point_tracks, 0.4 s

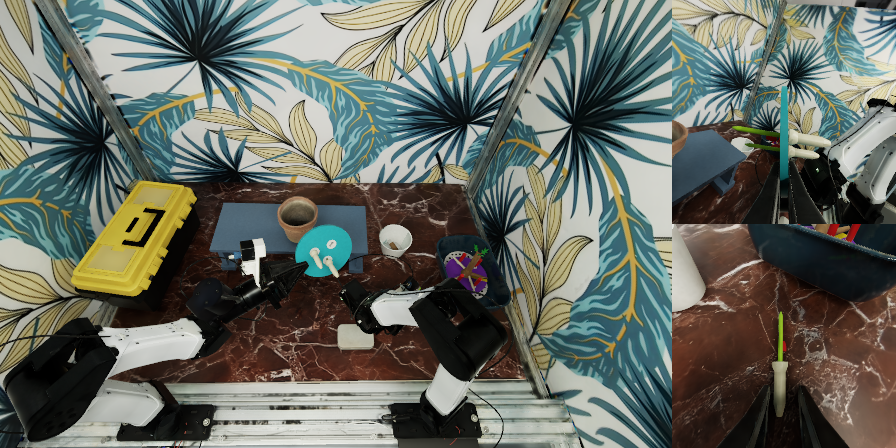R 182 236 923, 55 4 83, 65 60 -47, 30. L -74 88 703, 87 -49 11, 36 44 -82, 6. Camera 882, 2 -62 -78
0: (381.8, 315.8, 0.824)
1: (394.0, 301.6, 0.935)
2: (407.0, 314.2, 0.912)
10: (251.6, 293.6, 0.690)
11: (303.3, 268.3, 0.693)
12: (300.0, 261.7, 0.714)

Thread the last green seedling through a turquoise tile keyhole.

0: (381.2, 315.4, 0.825)
1: (393.1, 301.0, 0.937)
2: (406.3, 313.8, 0.914)
10: (251.6, 293.6, 0.690)
11: (302.9, 267.6, 0.695)
12: (300.4, 262.5, 0.711)
